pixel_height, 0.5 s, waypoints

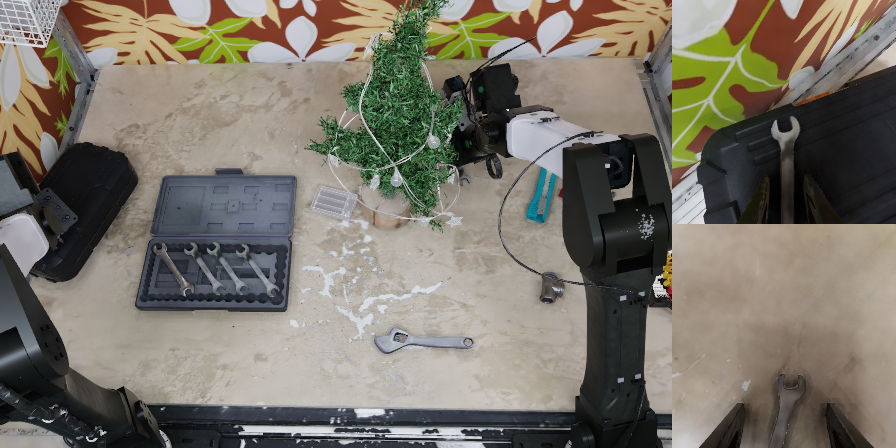R 183 839 651, -21 83 52, 92 -1 38, 57. L -516 771 465, -48 74 47, 69 -2 73, 21. Camera 853, -4 86 51, 100 4 0

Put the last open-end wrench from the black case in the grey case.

R457157000492501499443 L043233068494500496479
